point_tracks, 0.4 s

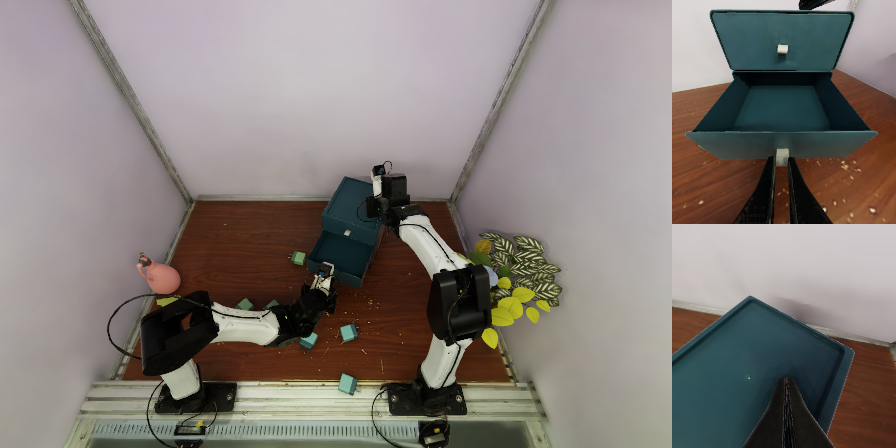R 125 -79 914, -18 -26 95, 98 -16 14, 0. L -20 172 857, 35 -45 82, 93 29 -24, 13. Camera 898, 1 -63 -77
0: (387.4, 207.2, 0.800)
1: (371.5, 200.2, 0.912)
2: (377.4, 199.2, 0.915)
10: (313.2, 307.7, 0.759)
11: (334.6, 282.1, 0.853)
12: (324.6, 278.5, 0.861)

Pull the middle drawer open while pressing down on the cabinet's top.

0: (386.5, 209.9, 0.809)
1: (370.8, 204.3, 0.923)
2: (376.6, 203.3, 0.926)
10: (307.6, 318.1, 0.747)
11: (327.7, 291.4, 0.846)
12: (321.6, 289.0, 0.850)
